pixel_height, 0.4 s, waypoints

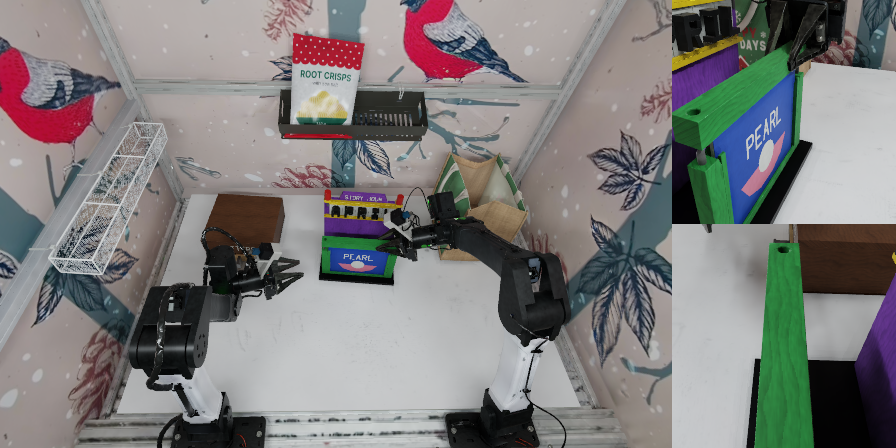R 137 758 547, -91 41 7, 6 -3 100, 22. L -84 762 470, 94 10 32, 33 -3 -94, 35. Camera 919, 2 78 63, 100 -2 0

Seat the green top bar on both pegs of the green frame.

R380249141496501498478 L296269156500500500501
